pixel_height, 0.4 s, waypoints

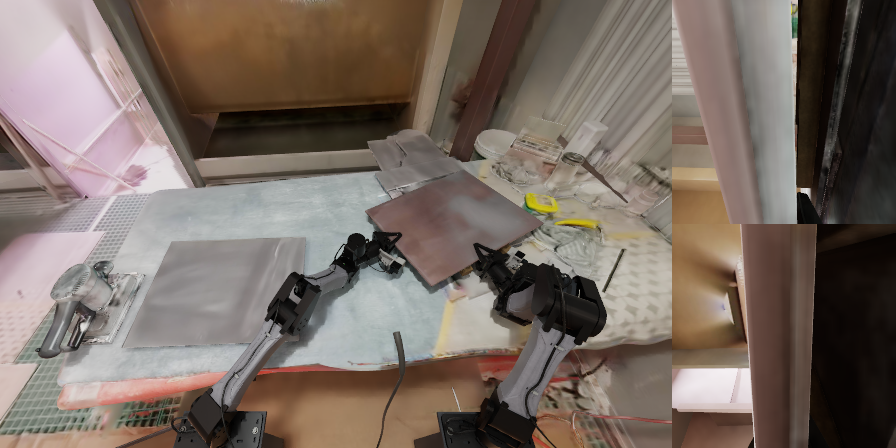R 455 748 538, -30 5 95, 3 100 -4, 16. L 202 757 593, 90 -4 44, 4 100 2, 17. Camera 825, -2 75 66, 100 2 0

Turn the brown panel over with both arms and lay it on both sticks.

R483246099518507485484 L399233097513500495483
